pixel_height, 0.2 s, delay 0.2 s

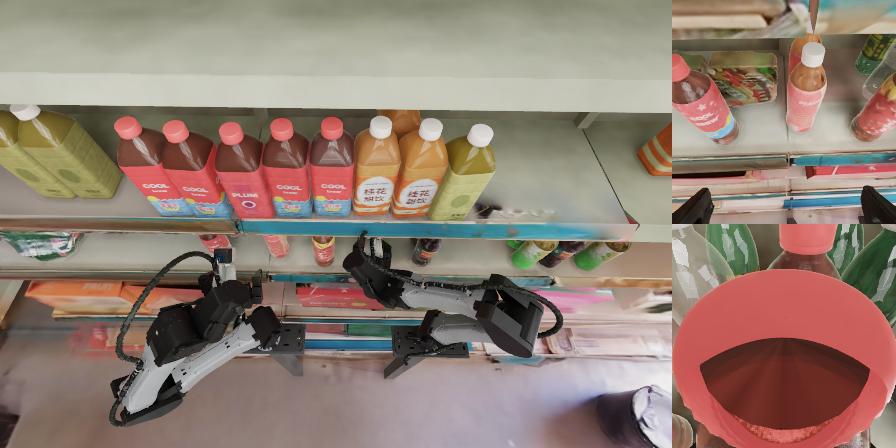R 99 844 434, 2 42 91, 100 -2 -2, 63. L -233 737 295, 5 54 84, 100 -2 -4, 93. Camera 1297, 0 86 51, 100 0 0

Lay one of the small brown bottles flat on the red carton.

R370242485510497497460 L240273560
